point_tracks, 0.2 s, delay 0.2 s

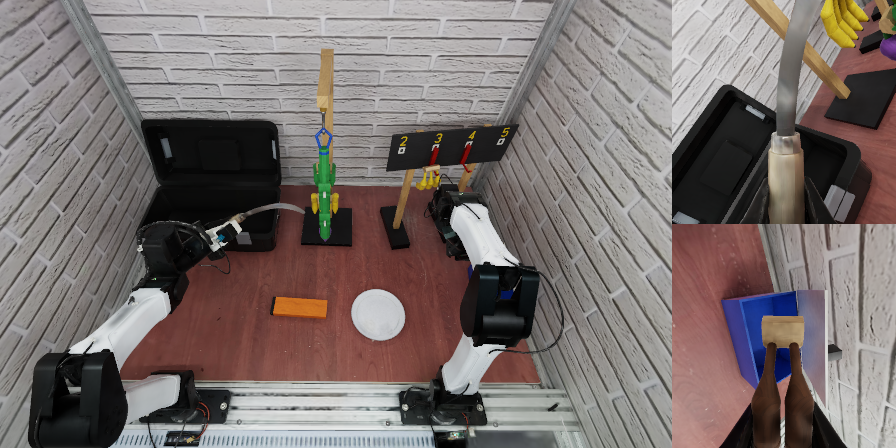R 380 84 862, 65 47 59, 74 -22 -64, 37. L -270 -2 836, 51 -55 66, 50 82 29, 22. Camera 904, 1 -62 -79
0: (460.4, 235.4, 0.791)
1: (468.9, 257.5, 0.880)
2: (490.9, 254.1, 0.844)
10: (193.1, 251.2, 0.757)
11: (235.6, 229.7, 0.842)
12: (225.7, 216.2, 0.830)

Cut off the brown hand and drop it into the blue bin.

0: (467.2, 236.9, 0.807)
1: (474.0, 263.8, 0.888)
2: (493.6, 259.5, 0.860)
10: (158.9, 254.9, 0.748)
11: (203.7, 228.6, 0.824)
12: (198.8, 222.1, 0.818)
